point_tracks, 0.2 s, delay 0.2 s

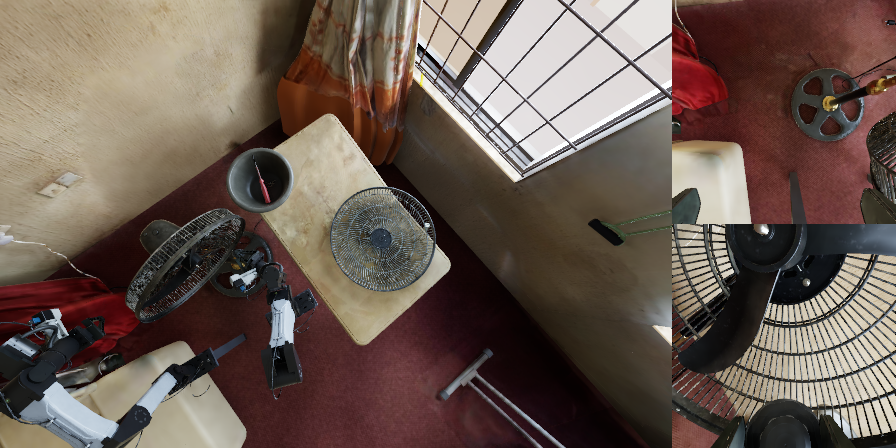R -363 121 1016, -89 -44 13, 25 -69 -68, 43. L -760 317 829, -26 -21 94, 85 -51 12, 92. Camera 1201, 1 -20 -98
0: (266.1, 271.5, 1.000)
1: (238.5, 261.7, 1.037)
2: (238.6, 251.2, 0.994)
10: (58.5, 354.3, 0.716)
11: (103.6, 318.0, 0.836)
12: (67.9, 338.5, 0.822)

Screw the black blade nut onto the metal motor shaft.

0: (253.2, 273.3, 0.976)
1: (222.7, 276.3, 1.002)
2: (216.0, 274.5, 0.946)
10: (58.4, 354.3, 0.716)
11: (103.6, 318.0, 0.836)
12: (67.9, 338.5, 0.822)
